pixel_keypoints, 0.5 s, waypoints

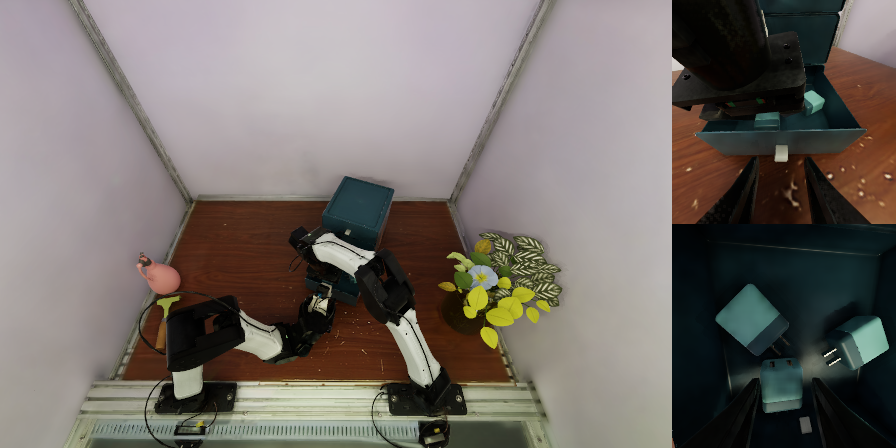R -19 174 957, 21 45 87, 92 22 -33, 51. L -31 238 887, 34 -42 84, 93 30 -22, 47. Camera 898, 1 -63 -77

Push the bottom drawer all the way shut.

R489526380490544395508549398 L475653500499617501482607499
